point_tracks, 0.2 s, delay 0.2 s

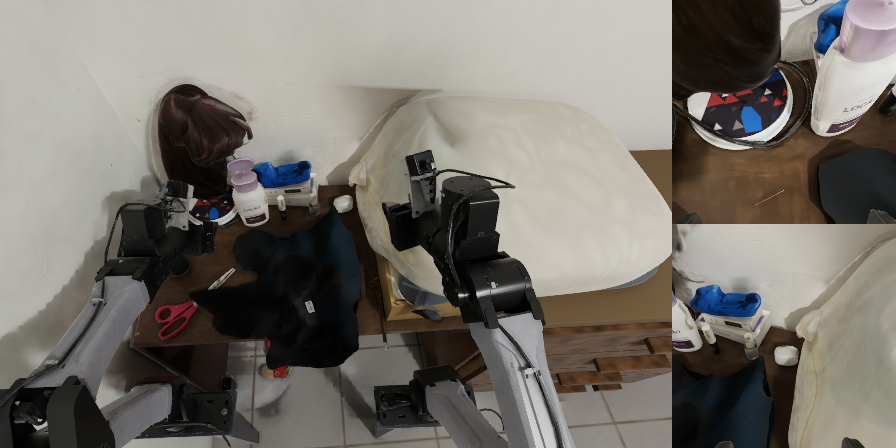R 110 -36 627, -32 -44 84, 94 -28 20, 49. L -307 0 801, 10 -33 94, 99 11 -6, 78. Camera 849, 1 -55 -83
0: (438.5, 235.2, 0.526)
1: (381.8, 208.5, 0.620)
2: (417.8, 197.7, 0.634)
10: (167.9, 245.3, 0.688)
11: (218.4, 226.6, 0.798)
12: (175.3, 221.6, 0.804)

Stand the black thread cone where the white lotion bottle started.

0: (438.5, 235.2, 0.526)
1: (381.5, 208.6, 0.620)
2: (418.1, 197.6, 0.635)
10: (122.7, 279.4, 0.668)
11: (180.5, 260.0, 0.782)
12: (136.2, 255.0, 0.786)
